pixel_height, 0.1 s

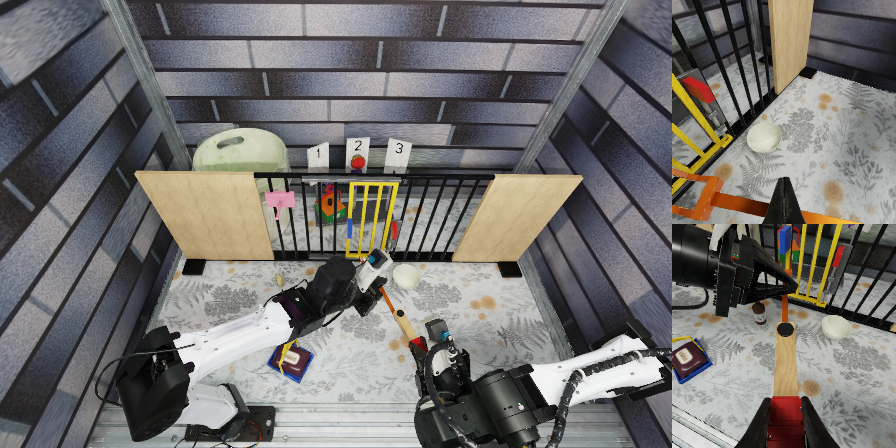R 172 651 229, -32 50 81, 93 -2 38, 23. L 116 669 382, 77 40 49, 54 1 -84, 0. Camera 886, 1 77 64, 100 -1 0

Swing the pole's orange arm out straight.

R410349208500504506489 L382279238500500500500
